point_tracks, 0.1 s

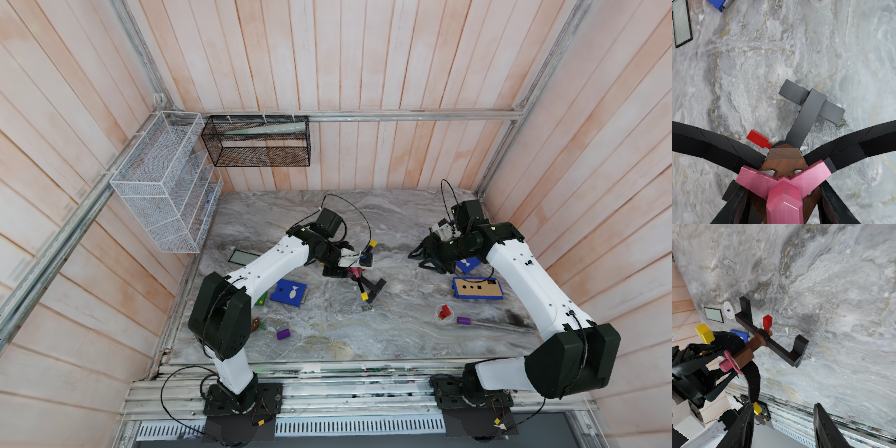R 226 100 784, -57 31 76, 74 60 31, 41. L 48 132 838, 60 43 68, -20 90 -39, 45. Camera 880, 0 -63 -78
0: (455.7, 249.5, 0.693)
1: (410.0, 253.6, 0.774)
2: (424.2, 265.9, 0.793)
10: (327.2, 253.8, 0.756)
11: (350.1, 279.0, 0.825)
12: (354.0, 258.0, 0.851)

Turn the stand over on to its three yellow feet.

0: (453.9, 249.5, 0.692)
1: (407.4, 254.7, 0.769)
2: (420.3, 271.5, 0.778)
10: (329.0, 253.9, 0.732)
11: (357.1, 275.1, 0.799)
12: (362.7, 257.6, 0.808)
